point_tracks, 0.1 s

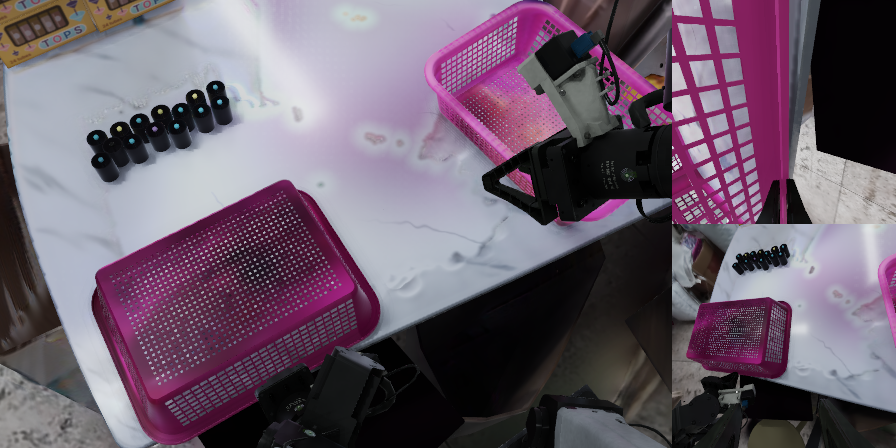R 168 -50 590, -61 -1 79, 74 -37 57, 56. L -70 212 792, -33 -10 94, 40 89 23, 6. Camera 818, 0 -45 -89
0: (637.4, 163.9, 0.495)
1: (488.4, 185.1, 0.569)
2: (534.1, 159.8, 0.612)
10: (308.4, 427.0, 0.680)
11: (285.9, 397.6, 0.795)
12: (277.3, 380.6, 0.789)

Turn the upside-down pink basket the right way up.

0: (637.5, 163.9, 0.495)
1: (488.6, 184.9, 0.569)
2: (533.8, 159.9, 0.611)
10: (326.4, 442.9, 0.670)
11: (295.8, 404.4, 0.783)
12: (288.9, 392.1, 0.777)
